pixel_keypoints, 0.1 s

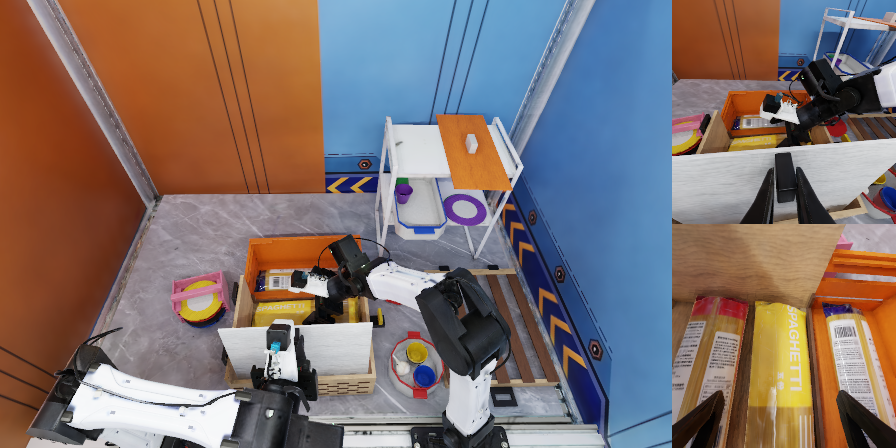R -71 196 894, -74 43 51, -5 -80 60, 94. L -72 210 642, 10 -52 85, 99 2 -11, 16. Camera 891, -1 -65 -76

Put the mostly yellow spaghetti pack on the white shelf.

R505595506469653508470584508 L444771500468677500451675499
